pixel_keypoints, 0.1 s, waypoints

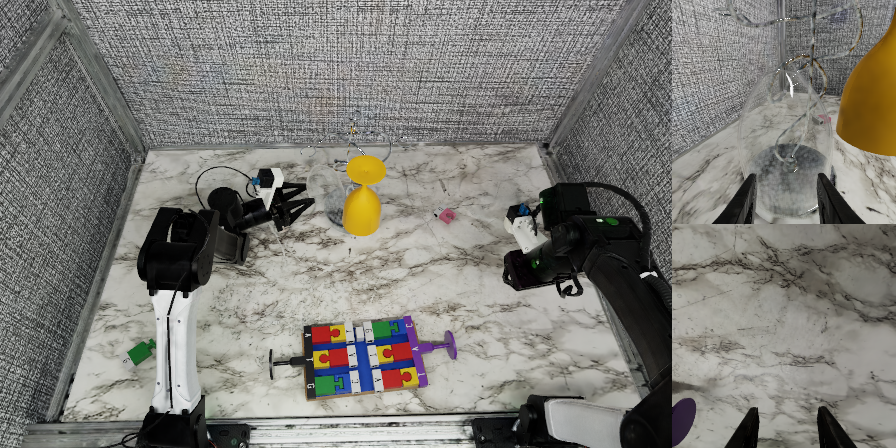R 346 99 782, -5 34 94, 98 -15 11, 40. L -69 -66 934, 93 -35 16, 37 77 -52, 40. Camera 844, 0 -57 -82

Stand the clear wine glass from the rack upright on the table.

R715554500665583500697574501 L430478507483463511475439508
